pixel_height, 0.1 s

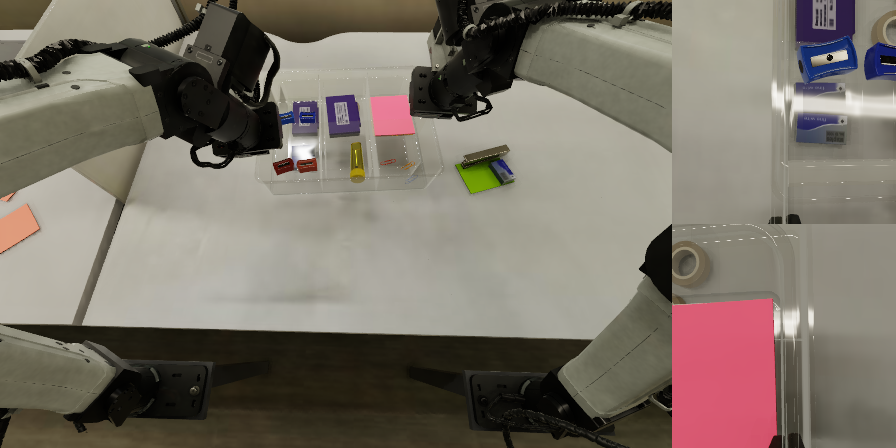R 153 406 407, -12 88 46, 99 12 3, 2. L -129 406 337, 9 88 47, 99 -13 5, 2. Camera 544, -1 91 40, 100 1 0

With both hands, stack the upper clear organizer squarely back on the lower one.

R421087148502500501498 L268118146503503500498
